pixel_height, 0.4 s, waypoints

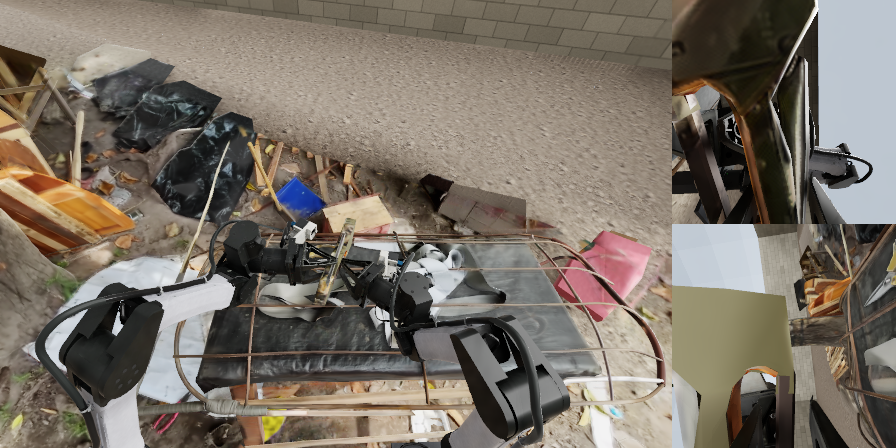R 28 647 448, -77 1 63, -6 99 -10, 29. L -2 594 415, 100 0 -7, -1 -100 -6, 33. Camera 830, 1 74 67, 100 -2 0

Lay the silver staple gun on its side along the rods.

R341265184500501500501 L331265236500500500467
